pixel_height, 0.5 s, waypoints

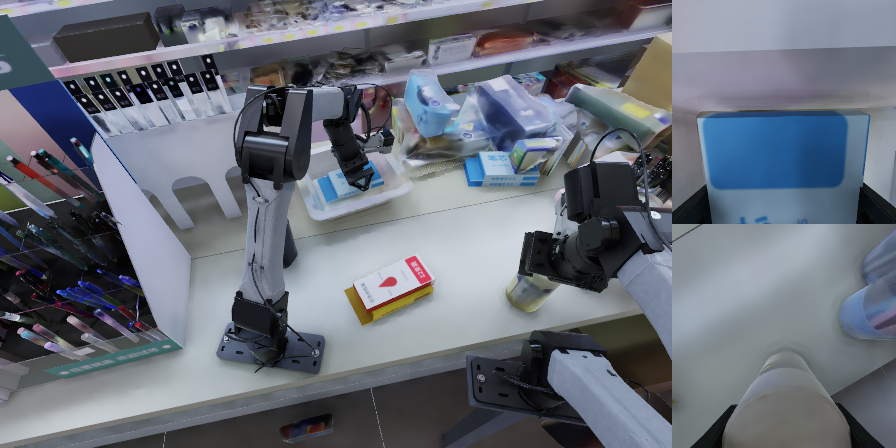R 315 510 299, 15 91 40, 94 0 -34, 64. L 7 595 647, 24 97 10, 31 3 -95, 90. Camera 630, -7 77 63, 100 9 0

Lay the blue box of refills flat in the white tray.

R546267120500500500486 L358183021496500501485
